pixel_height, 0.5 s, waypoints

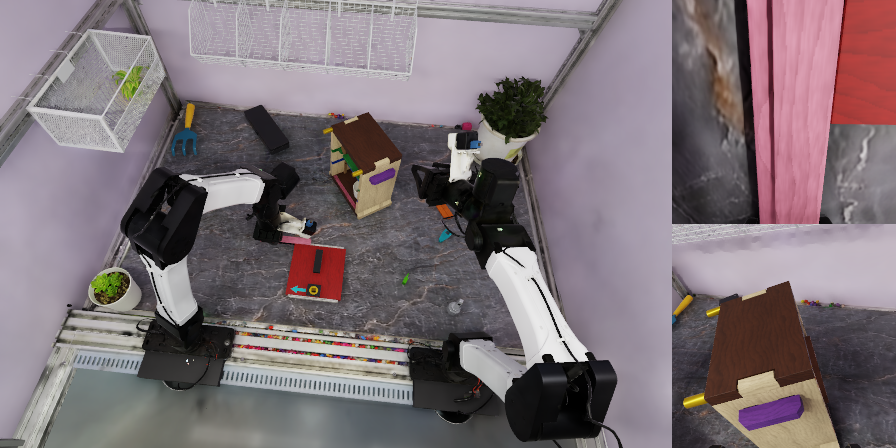R 208 610 491, -43 31 85, 89 29 35, 50. L -147 874 461, 0 100 0, -10 0 -99, 21. Camera 888, 2 87 50, 100 -2 0

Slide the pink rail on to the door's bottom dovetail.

R427169278500500500501 L279238014499501500497
